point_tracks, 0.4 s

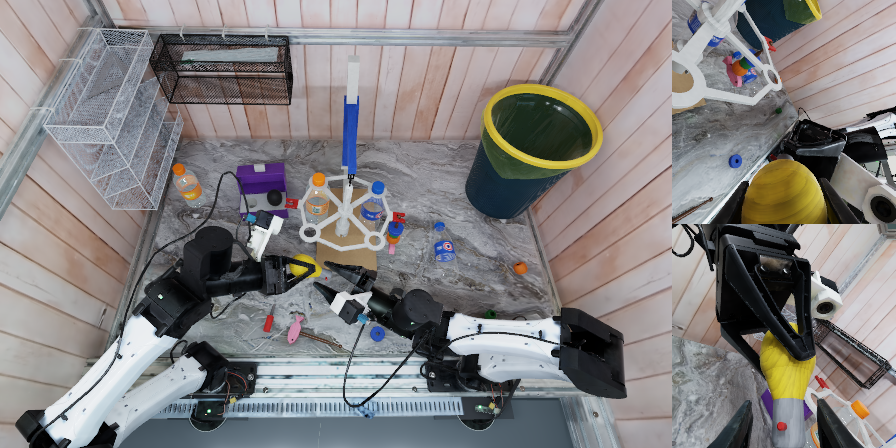R -21 102 719, -87 -48 10, 46 -87 -17, 41. L -62 86 702, 90 -6 44, 44 -3 -90, 44. Camera 947, 1 -50 -86
0: (379.2, 306.6, 0.707)
1: (318.0, 289.0, 0.724)
2: (332.2, 262.6, 0.713)
10: (240.3, 276.8, 0.649)
11: (310.0, 270.2, 0.673)
12: (298.0, 267.7, 0.731)

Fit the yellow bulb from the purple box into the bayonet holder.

0: (378.9, 305.6, 0.708)
1: (319.6, 284.7, 0.724)
2: (330.6, 264.4, 0.716)
10: (240.3, 276.8, 0.649)
11: (309.3, 270.1, 0.676)
12: (298.6, 267.8, 0.727)
